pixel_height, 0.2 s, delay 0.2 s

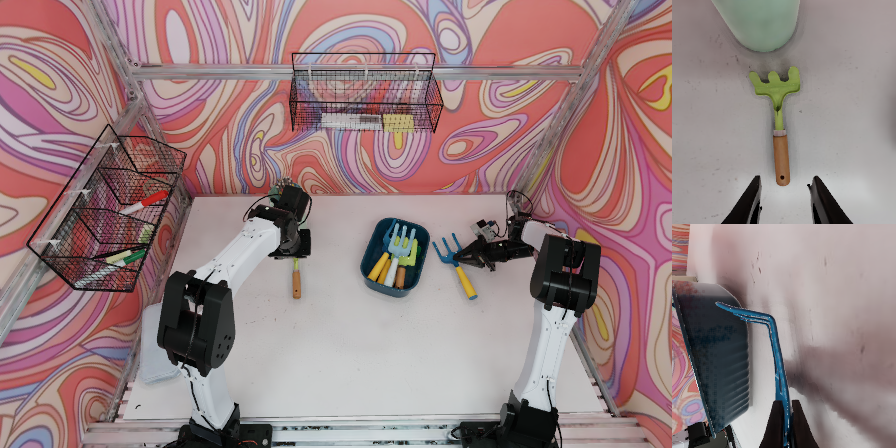R 364 871 593, -77 60 21, 59 80 -10, 6. L -111 756 535, 2 92 39, 100 -3 1, 36. Camera 899, 0 77 64, 100 0 0

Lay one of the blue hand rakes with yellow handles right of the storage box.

R456255032503498506494 L294251143500500500501
